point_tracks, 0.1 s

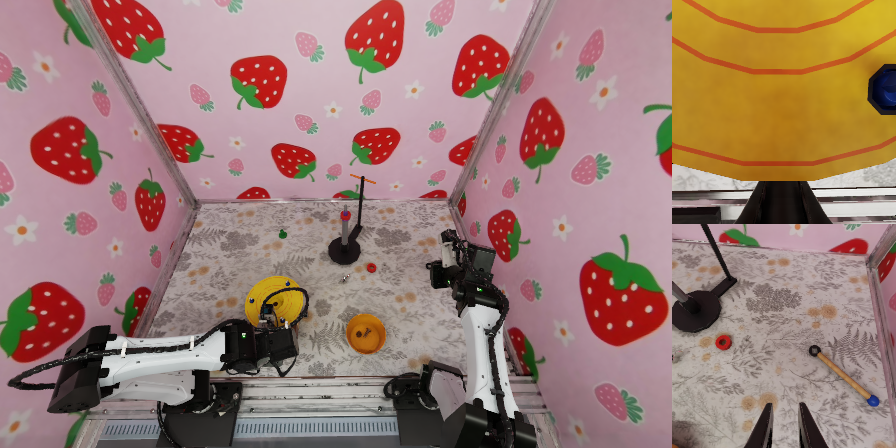R 290 118 796, -8 -15 98, 99 -9 7, 20. L -183 348 771, 0 34 94, 100 1 -1, 22. Camera 898, -1 -64 -77
0: (458.9, 279.7, 0.678)
1: (430.5, 265.8, 0.795)
2: (443.9, 264.4, 0.798)
10: (258.7, 353.3, 0.658)
11: (277.6, 349.4, 0.771)
12: (262.6, 349.2, 0.771)

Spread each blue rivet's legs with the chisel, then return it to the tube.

0: (459.0, 279.7, 0.678)
1: (430.5, 265.8, 0.795)
2: (444.0, 264.4, 0.798)
10: (254.2, 351.0, 0.640)
11: (271.3, 347.8, 0.753)
12: (259.6, 347.5, 0.752)
